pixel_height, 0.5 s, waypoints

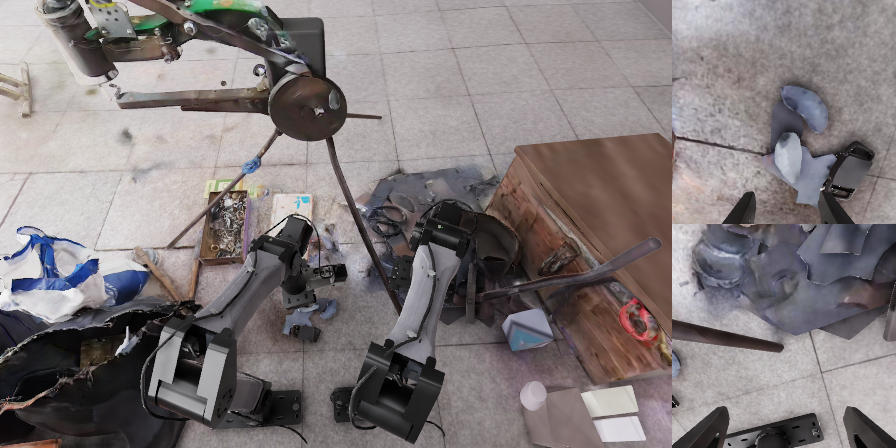R 166 748 315, 3 100 7, 95 -1 -30, 81. L -83 820 332, 19 98 6, 21 1 -98, 44. Camera 901, -1 84 55, 100 2 0

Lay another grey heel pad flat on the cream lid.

R418290153500500500499 L306300040516495511497
